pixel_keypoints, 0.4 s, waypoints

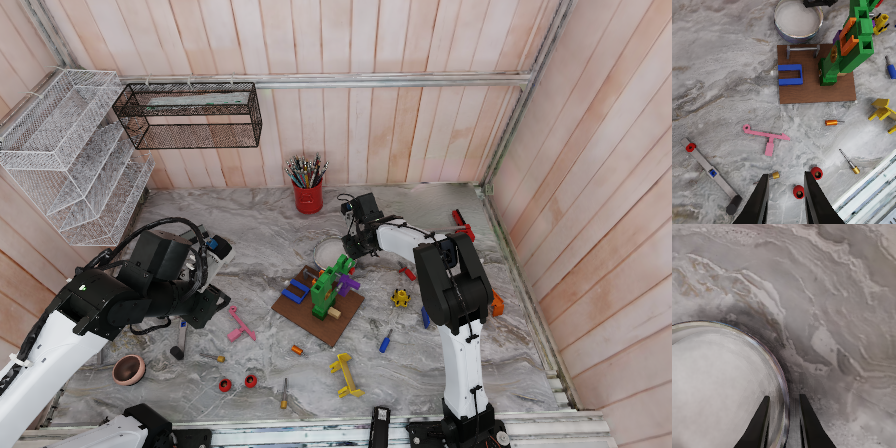R 53 64 1018, -24 20 95, 89 -34 30, 19. L -225 142 691, 36 19 92, 81 43 -40, 24. Camera 858, -1 -63 -77

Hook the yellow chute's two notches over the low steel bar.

R545519398520535408536526412 L411609538445648518435626520
